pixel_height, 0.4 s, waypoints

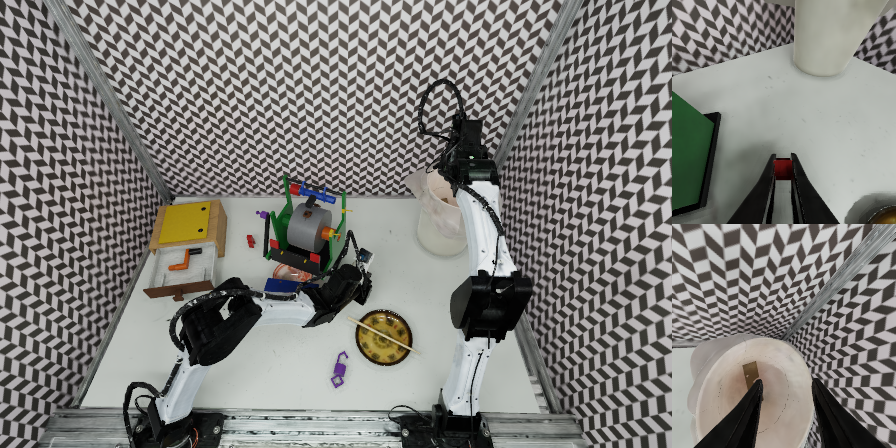R 332 550 655, 44 50 74, 87 -43 -23, 50. L 76 826 483, 52 48 71, 81 -1 -59, 15. Camera 887, -1 78 63, 100 1 0

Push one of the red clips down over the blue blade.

R468160337500500500501 L366281040498503502485
